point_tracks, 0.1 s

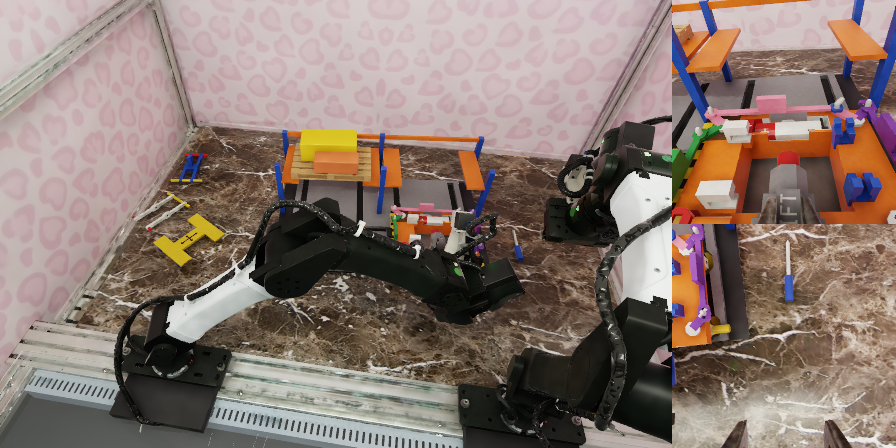R 386 21 711, 7 31 95, 99 11 -11, 42. L 218 39 838, 6 -51 86, 99 11 -1, 14. Camera 746, 0 -67 -74
0: (596.8, 212.9, 0.598)
1: (541.3, 234.3, 0.715)
2: (578.7, 238.5, 0.708)
10: (453.9, 280.6, 0.735)
11: (451.4, 244.3, 0.837)
12: (434.7, 242.5, 0.838)

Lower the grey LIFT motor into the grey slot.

0: (596.7, 212.7, 0.598)
1: (541.0, 234.2, 0.715)
2: (579.1, 238.4, 0.708)
10: (456.8, 276.2, 0.724)
11: (450.7, 237.3, 0.823)
12: (440.6, 236.7, 0.824)
